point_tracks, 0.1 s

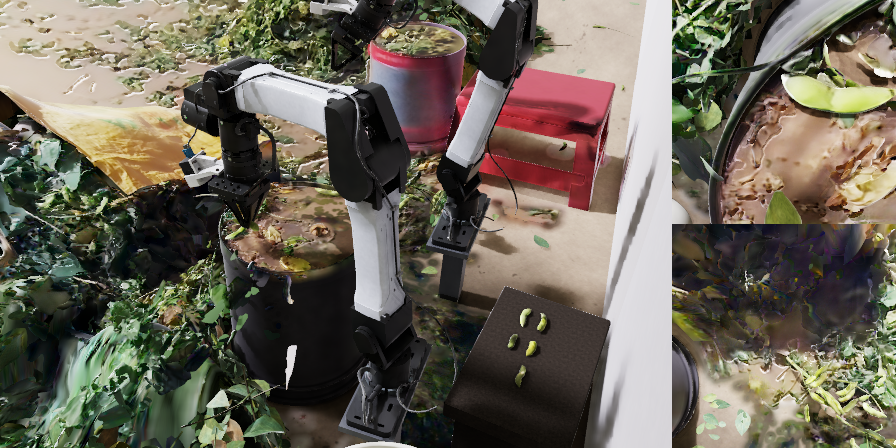R 19 -332 1356, -44 60 67, 38 -56 74, 94. L -146 -8 1128, 0 80 60, 47 -52 71, 12. Camera 1048, 0 -80 -60
0: (374.4, 5.8, 1.276)
1: (334.6, 66.6, 1.314)
2: (355.8, 44.8, 1.398)
10: (241.1, 156.0, 1.056)
11: (252.5, 214.2, 1.139)
12: (241.6, 224.3, 1.117)

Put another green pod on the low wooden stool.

0: (374.4, 5.8, 1.275)
1: (334.6, 66.6, 1.313)
2: (355.8, 44.8, 1.398)
10: (240.0, 154.7, 1.057)
11: (251.9, 213.6, 1.139)
12: (241.3, 223.2, 1.117)
